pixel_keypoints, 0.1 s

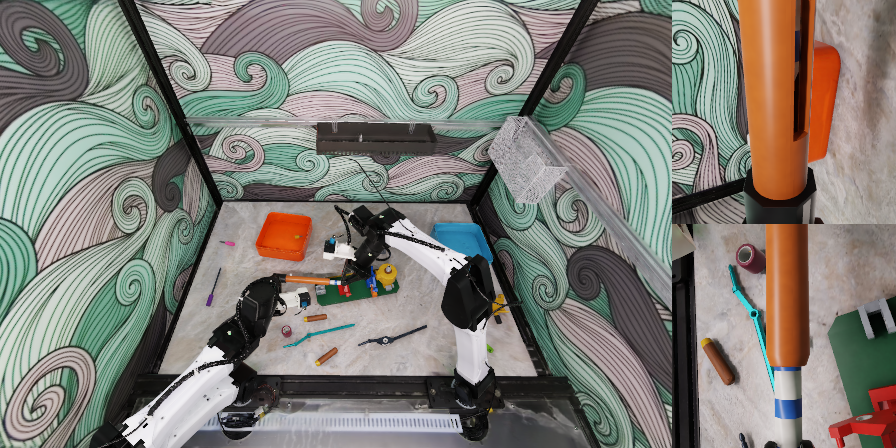R 25 167 808, -54 74 40, 7 -43 90, 12. L -178 166 813, 7 -43 90, -4 90 43, 26. Camera 887, 1 -65 -76

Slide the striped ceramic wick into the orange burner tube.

R528541501505587510506579500 L428626500441588493440579507
